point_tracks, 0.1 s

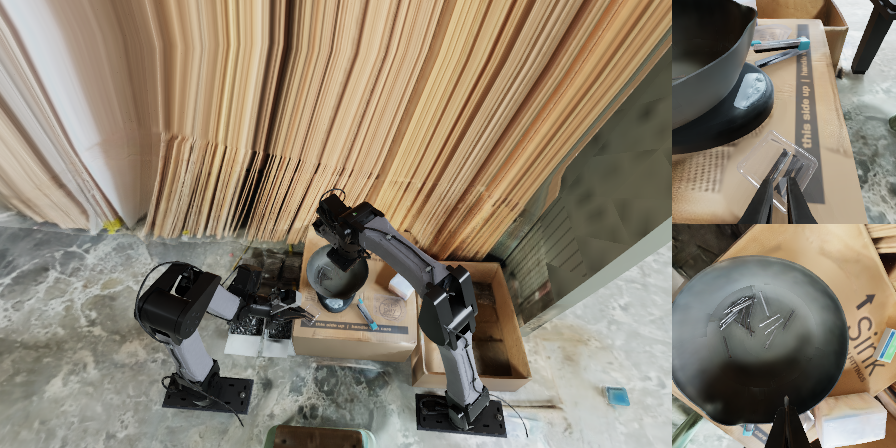R 30 94 975, -4 39 92, 67 -67 32, 2. L -99 250 1017, 88 26 39, 1 83 -56, 12. Camera 1189, 1 -57 -82
0: (350.5, 243.8, 0.865)
1: (344.4, 262.0, 0.972)
2: (349.7, 256.4, 0.979)
10: (259.3, 306.1, 0.970)
11: (300.4, 318.9, 1.009)
12: (301.0, 307.9, 1.026)

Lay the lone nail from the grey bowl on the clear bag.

0: (348.7, 254.4, 0.854)
1: (339.4, 269.9, 0.962)
2: (344.8, 265.0, 0.968)
10: (259.1, 306.8, 0.973)
11: (300.1, 319.7, 1.011)
12: (300.7, 308.8, 1.029)
